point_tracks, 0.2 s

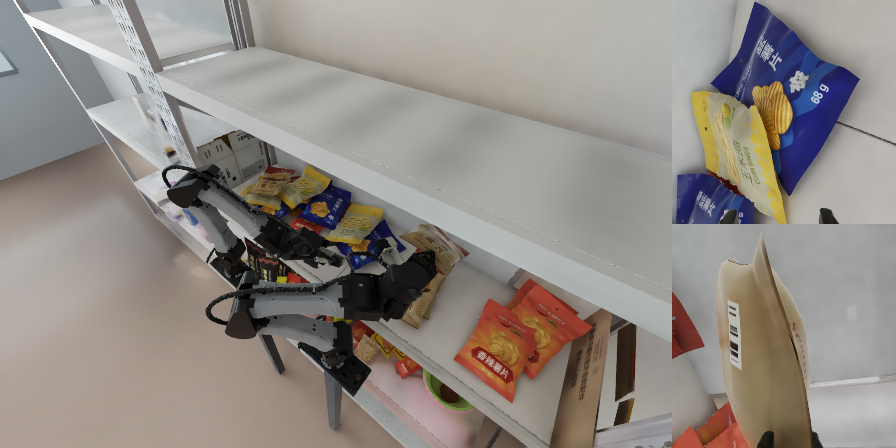R 226 78 678, 62 -47 63, 25 -64 -73, 16. L -13 88 938, 69 6 72, -22 96 14, 40. Camera 846, 0 -69 -72
0: (406.3, 286.5, 0.603)
1: (425.2, 260.1, 0.691)
2: (432.5, 252.0, 0.665)
10: (304.7, 250.4, 0.851)
11: (330.3, 258.4, 0.942)
12: (334.2, 241.6, 0.934)

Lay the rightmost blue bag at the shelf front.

0: (406.3, 286.5, 0.603)
1: (425.4, 260.0, 0.691)
2: (432.3, 252.1, 0.666)
10: (309.1, 258.9, 0.881)
11: (334.1, 262.2, 0.974)
12: (338.0, 246.8, 0.958)
